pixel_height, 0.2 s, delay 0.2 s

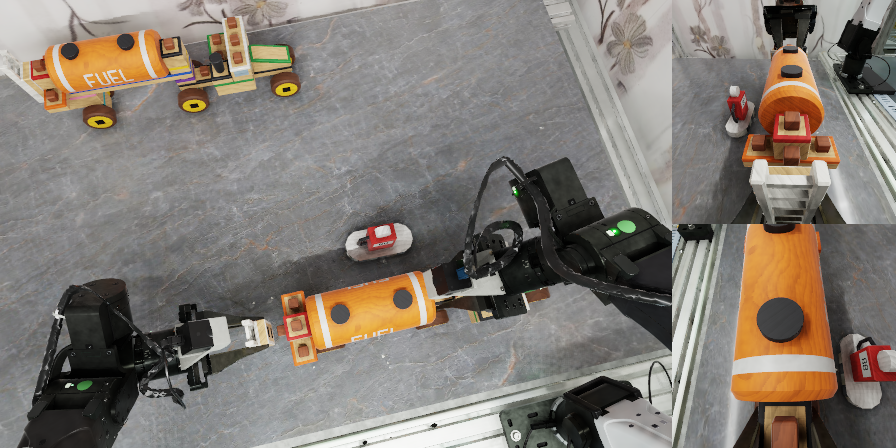R 142 631 81, -69 71 -16, -21 2 98, 31. L -104 633 26, 94 26 21, 22 -2 -97, 31. Camera 759, 0 96 27, 100 0 0

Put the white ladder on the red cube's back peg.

R443292128500500500469 L262334124500496502469
